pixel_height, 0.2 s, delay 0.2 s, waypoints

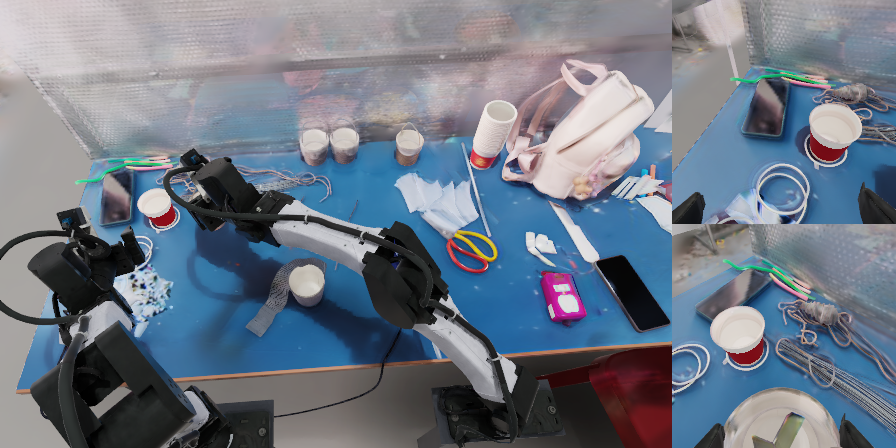R -281 679 507, -65 50 58, 67 0 74, 63. L -453 674 405, -31 37 88, 94 -1 33, 88. Camera 828, -1 84 54, 100 1 0

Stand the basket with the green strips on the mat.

R198216103498489496497 L105238154499502500500
